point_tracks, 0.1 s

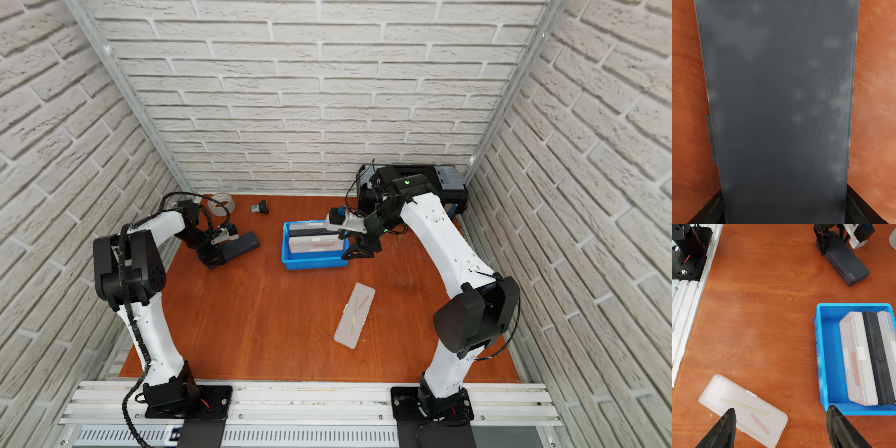R 21 58 647, -68 51 52, -10 -77 63, 60. L -422 112 911, 20 51 84, 53 66 -53, 68. Camera 800, 1 -63 -78
0: (380.3, 222.4, 0.585)
1: (346.3, 259.8, 0.622)
2: (342.4, 234.1, 0.672)
10: (197.8, 239.6, 0.811)
11: (223.3, 263.8, 0.888)
12: (216.3, 246.2, 0.934)

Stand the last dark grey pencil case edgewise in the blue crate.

0: (380.3, 222.3, 0.585)
1: (346.3, 259.7, 0.622)
2: (342.4, 233.9, 0.672)
10: (195.9, 238.2, 0.797)
11: (220.1, 259.3, 0.882)
12: (216.4, 250.1, 0.908)
